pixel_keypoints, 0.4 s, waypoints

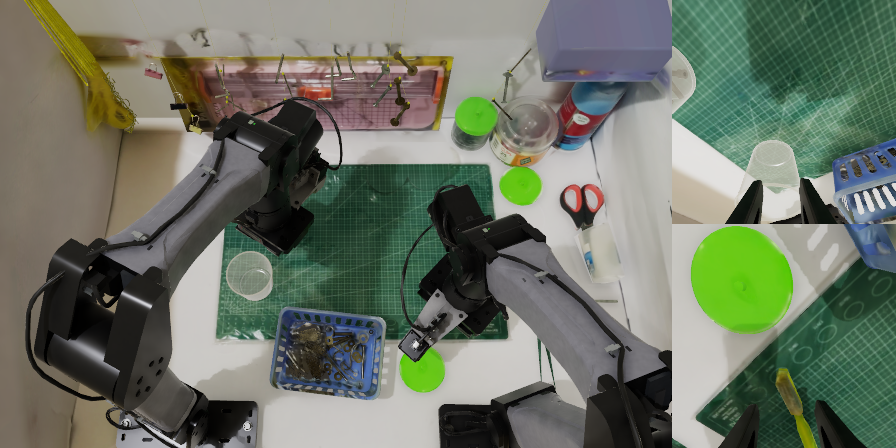R 165 128 820, -5 43 90, -72 -64 26, 43. L -88 25 814, -2 44 90, 82 52 -24, 28. Camera 861, -3 -35 -94

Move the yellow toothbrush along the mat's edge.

R633585497628646497597606496 L429464497448541495420512496
